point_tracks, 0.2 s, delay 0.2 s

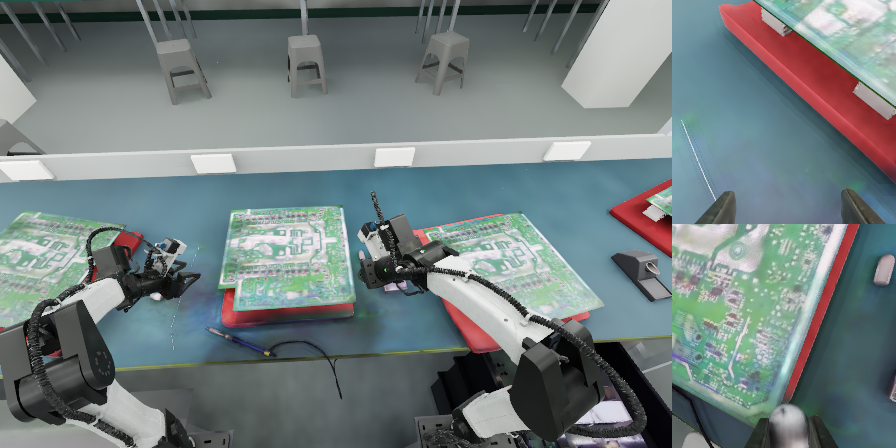R 72 126 774, -43 26 86, 86 -16 48, 21. L -405 129 852, 48 -13 87, 81 45 -38, 57. Camera 830, 0 -64 -77
0: (393.5, 267.6, 0.671)
1: (358.2, 276.4, 0.764)
2: (371.5, 272.5, 0.784)
10: (144.8, 283.6, 0.748)
11: (198.0, 278.0, 0.838)
12: (180.4, 263.8, 0.867)

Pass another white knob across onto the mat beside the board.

0: (365.5, 254.4, 0.670)
1: (319.1, 264.0, 0.725)
2: (324.3, 266.5, 0.740)
10: (173.2, 263.1, 0.701)
11: (229.4, 273.3, 0.759)
12: (221.1, 250.4, 0.804)
